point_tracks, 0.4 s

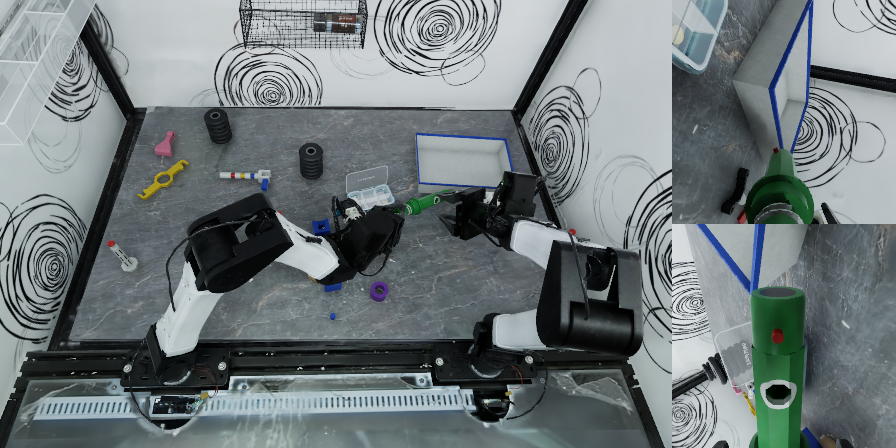R 243 -42 922, -54 -25 80, 12 92 37, 50. L 142 -25 914, 56 -50 67, 11 -75 -65, 22. Camera 860, 3 -53 -85
0: (488.1, 218.3, 0.826)
1: (443.1, 190.9, 0.909)
2: (443.7, 219.9, 0.935)
10: (372.9, 240.6, 0.834)
11: (401.4, 205.4, 0.901)
12: (397.5, 219.7, 0.928)

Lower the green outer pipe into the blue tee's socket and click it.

0: (488.7, 223.0, 0.819)
1: (443.3, 195.4, 0.903)
2: (443.9, 224.5, 0.928)
10: (369.4, 242.9, 0.828)
11: (397.8, 209.9, 0.899)
12: (394.7, 220.2, 0.919)
